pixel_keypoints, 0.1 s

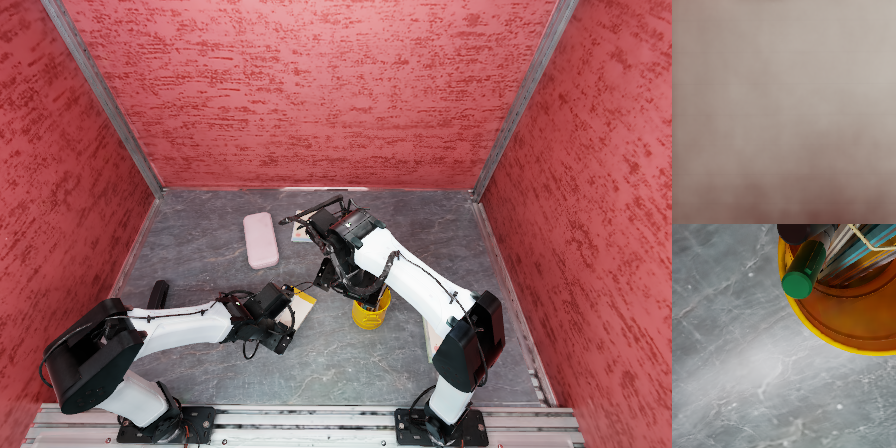R 27 160 752, 1 60 80, 93 30 -23, 93. L -161 284 879, 16 38 91, 86 40 -32, 88. Camera 882, 1 -63 -78

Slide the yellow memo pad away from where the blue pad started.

R513566500488591501537619499 L425649503452665510431646496
